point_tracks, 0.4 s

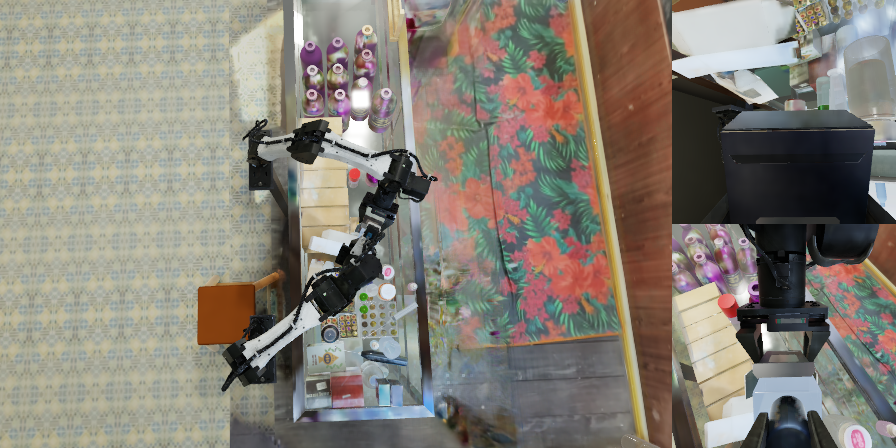R 79 46 1167, 32 -57 76, 91 42 -6, 23. L 102 9 1310, -31 79 52, 92 40 -6, 59. Camera 1454, 0 -16 -99
0: (352.8, 271.1, 1.076)
1: (358.5, 238.1, 1.169)
2: (373.3, 244.9, 1.166)
10: (385.8, 193.3, 1.247)
11: (383.0, 232.3, 1.308)
12: (358.3, 221.6, 1.312)

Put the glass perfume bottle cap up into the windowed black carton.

0: (355.1, 269.4, 1.086)
1: (363.6, 239.0, 1.179)
2: (370.4, 242.1, 1.178)
10: (385.7, 193.2, 1.246)
11: (382.7, 232.1, 1.307)
12: (358.6, 221.6, 1.311)
